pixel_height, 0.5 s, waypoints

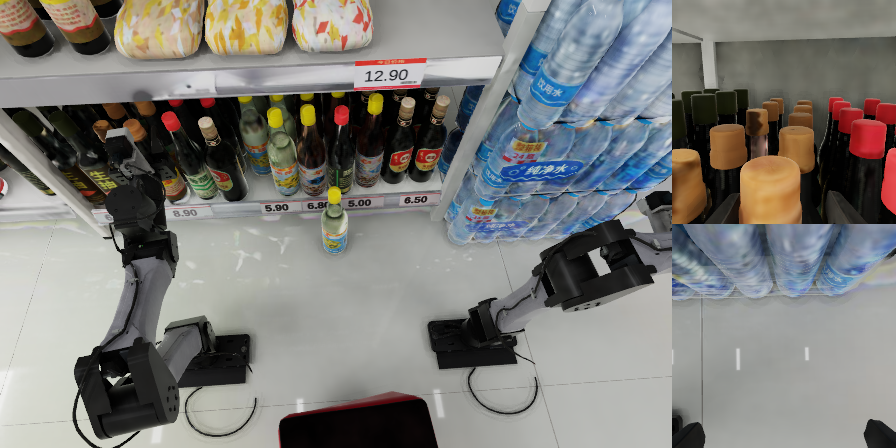R 593 699 311, -4 89 46, 100 2 5, 92. L -378 562 496, -21 -25 95, 98 0 21, 49. Camera 787, 0 88 47, 100 0 0

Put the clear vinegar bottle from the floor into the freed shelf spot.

R628251088 L145160216493504499501
